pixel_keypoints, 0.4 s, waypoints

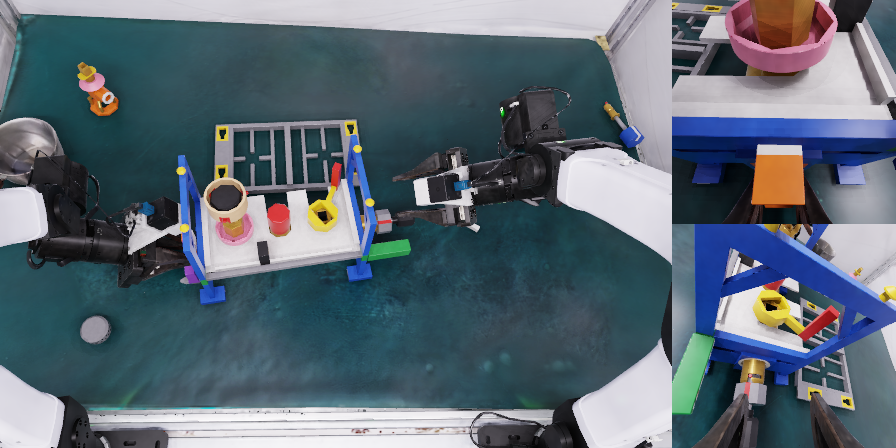R 96 -39 699, -91 13 40, -14 -99 0, 47. L -219 42 735, 78 15 61, 17 88 -43, 21. Camera 724, 5 -44 -90

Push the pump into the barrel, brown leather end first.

R647454548567512538561449550 L266527500353551506352533494
